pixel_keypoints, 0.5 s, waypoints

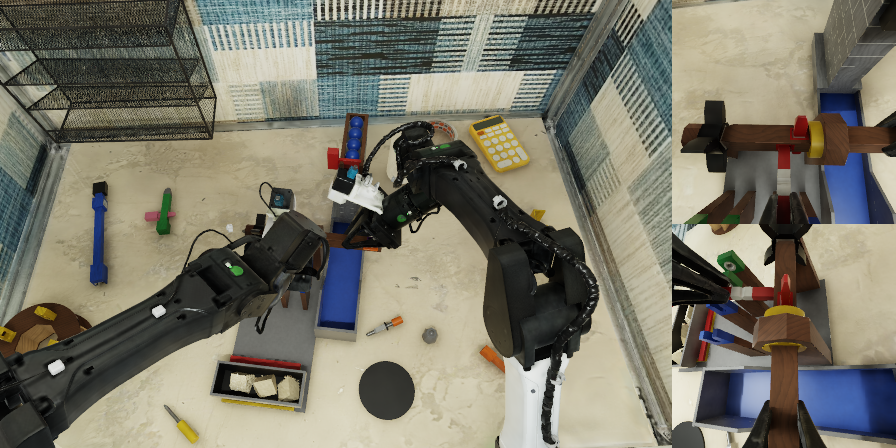R 25 27 803, -73 47 49, 11 -62 77, 18. L -80 52 761, 8 -14 99, 99 9 -6, 9. Camera 827, -1 -49 -87

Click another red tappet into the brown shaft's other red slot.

R569473499513528508515518491 L440565515461540513450537512
